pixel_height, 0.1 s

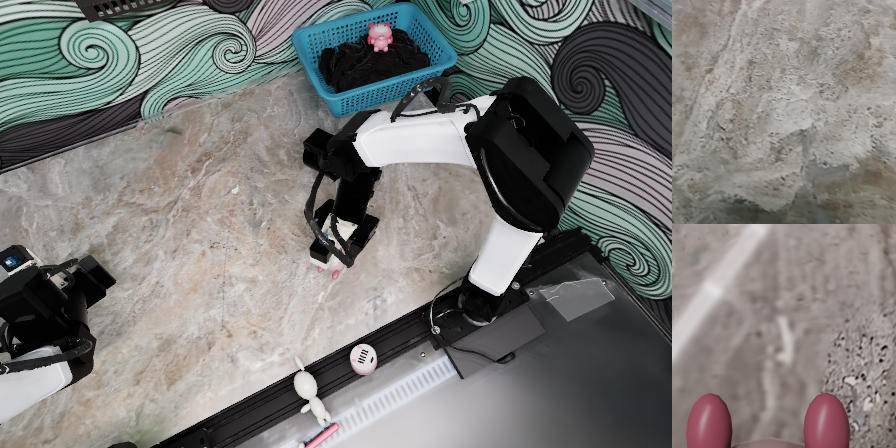R 1 630 259, -21 85 -49, -89 4 46, 52. L -494 630 211, -58 53 62, 74 2 67, 94. Camera 700, 0 89 46, 100 0 0

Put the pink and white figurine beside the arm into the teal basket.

R342212122506545496460 L064280070500500500500
